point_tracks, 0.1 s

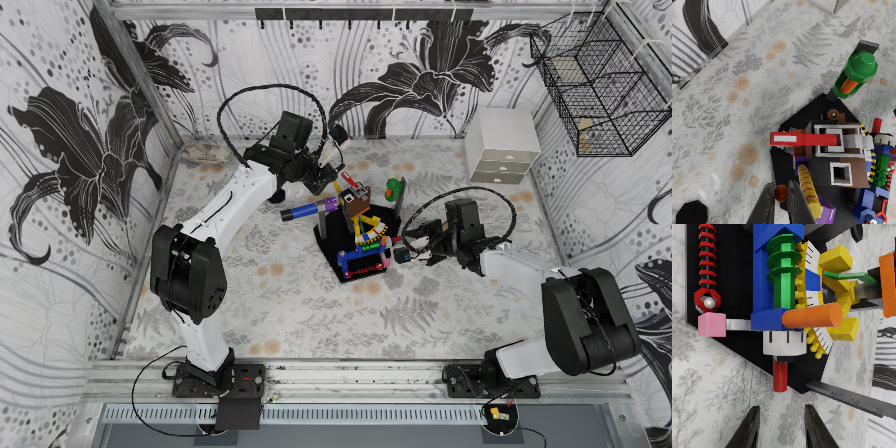R 187 40 930, -56 -4 83, -20 -96 -18, 32. L -12 -117 872, 53 1 84, 61 69 -39, 8. Camera 903, -1 -52 -86
0: (447.4, 243.6, 0.831)
1: (410.9, 249.3, 0.935)
2: (407.5, 229.8, 0.926)
10: (300.1, 168.0, 0.771)
11: (334.7, 179.0, 0.867)
12: (327.6, 171.4, 0.878)

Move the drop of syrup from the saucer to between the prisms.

0: (447.3, 243.6, 0.831)
1: (410.8, 249.3, 0.935)
2: (407.4, 229.9, 0.925)
10: (301.4, 163.1, 0.746)
11: (337.7, 174.1, 0.840)
12: (332.8, 168.5, 0.849)
